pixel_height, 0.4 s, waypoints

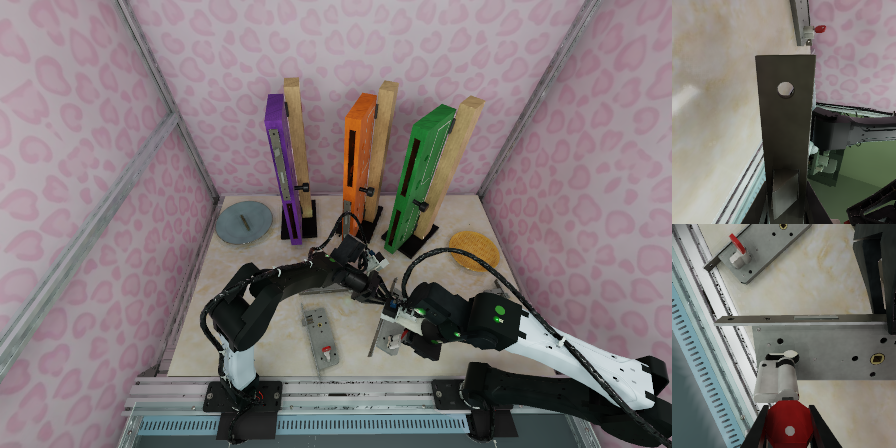R 171 694 210, -38 91 14, 40 3 92, 26. L 145 746 324, 83 43 -35, 40 -90 -17, 20. Camera 883, 0 78 63, 100 0 0

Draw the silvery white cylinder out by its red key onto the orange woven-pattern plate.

R406336190502501501474 L388301138500500500480
